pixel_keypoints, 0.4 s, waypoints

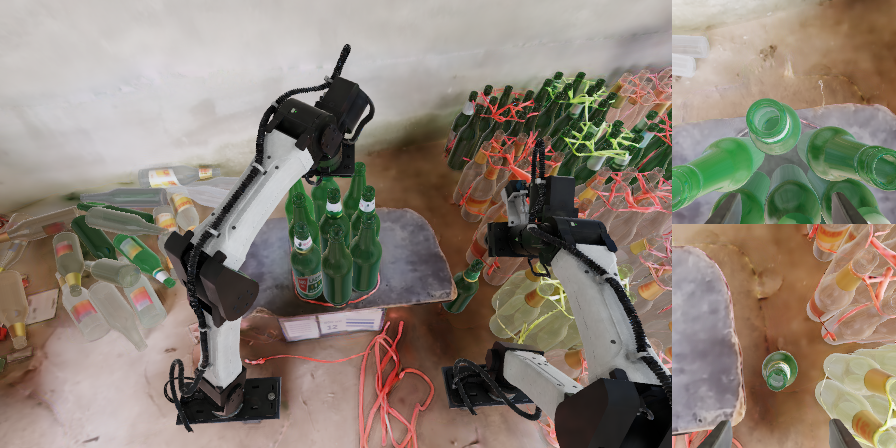R 351 34 764, 1 6 100, 100 -2 -1, 56. L -15 -120 735, 3 2 100, 100 0 -3, 50. Camera 827, -3 -56 -83

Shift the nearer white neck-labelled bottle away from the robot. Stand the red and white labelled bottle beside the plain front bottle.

R677552569638538560668539557 L484407451511435453479428462
